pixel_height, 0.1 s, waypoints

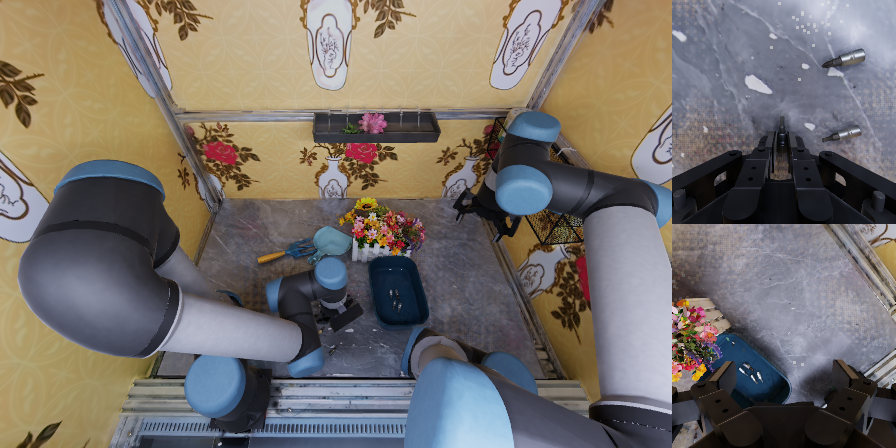R 350 562 446, 1 100 -1, 74 -1 -67, 85. L -21 858 334, 0 100 1, -84 0 -54, 10. Camera 880, -1 77 64, 100 2 0

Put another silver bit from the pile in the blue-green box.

L334317030500499500490
